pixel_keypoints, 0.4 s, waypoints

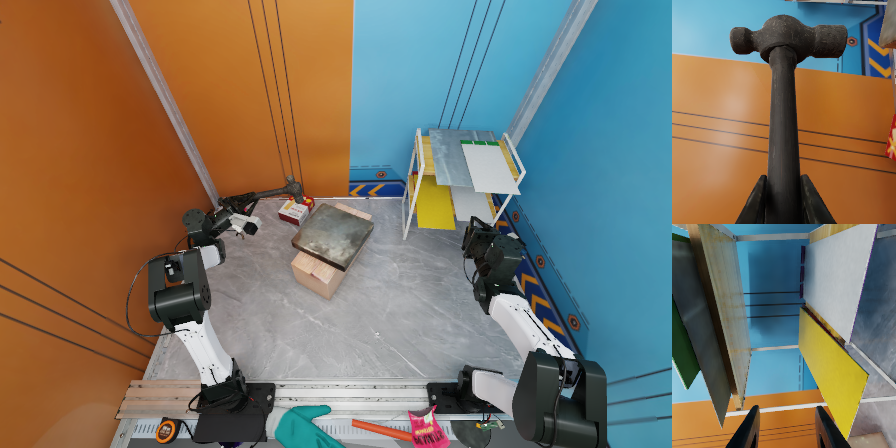R 395 1 799, 9 -68 73, 0 73 68, 36. L -257 -82 860, 71 -63 32, 18 60 78, 21. Camera 879, -1 -63 -77

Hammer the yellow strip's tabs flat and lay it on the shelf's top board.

R626555534621495517616510515 L386496500420464490417457510
